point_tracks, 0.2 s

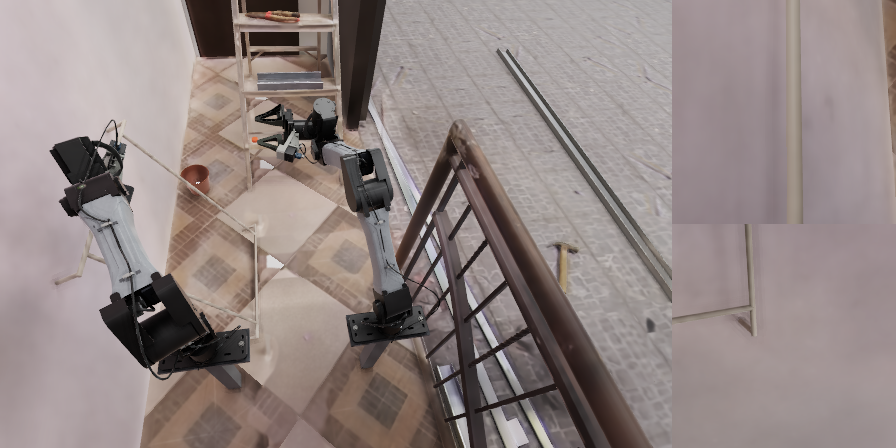R -210 -259 951, -98 7 -19, 12 -57 -82, 80. L -520 -63 758, -58 -5 81, 78 25 57, 27. Camera 1303, 7 -56 -82
0: (303.5, 130.1, 0.973)
1: (261.4, 144.4, 0.991)
2: (259.1, 116.0, 0.910)
10: (102.2, 194.6, 0.661)
11: (113.2, 198.7, 0.772)
12: (88.3, 192.5, 0.745)

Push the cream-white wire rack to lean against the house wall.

done
